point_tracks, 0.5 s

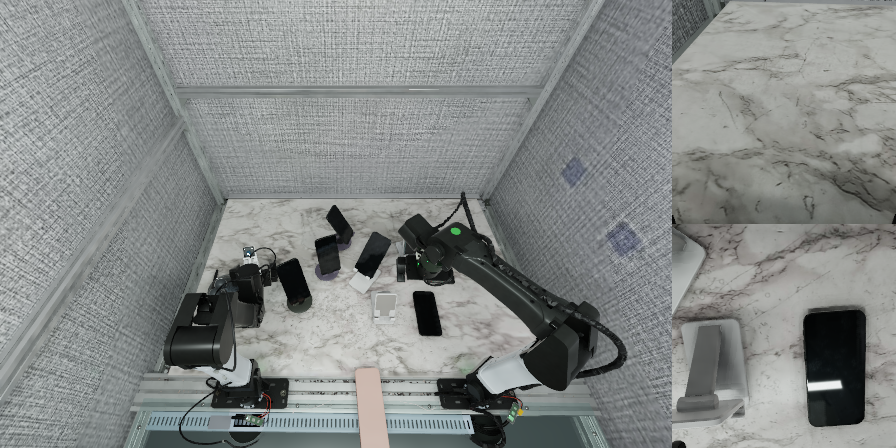R 235 149 778, 6 44 89, 100 3 -8, 98. L -276 138 941, -24 -43 87, 97 -13 20, 98. Camera 876, -1 -64 -77
0: (430.4, 263.7, 0.671)
1: (398.5, 276.2, 0.783)
2: (441.3, 278.2, 0.774)
10: (253.9, 286.9, 0.836)
11: (272.3, 262.0, 0.953)
12: (236.5, 267.5, 0.929)

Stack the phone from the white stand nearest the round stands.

0: (396.3, 257.3, 0.617)
1: (376.9, 250.4, 0.749)
2: (422.0, 260.3, 0.716)
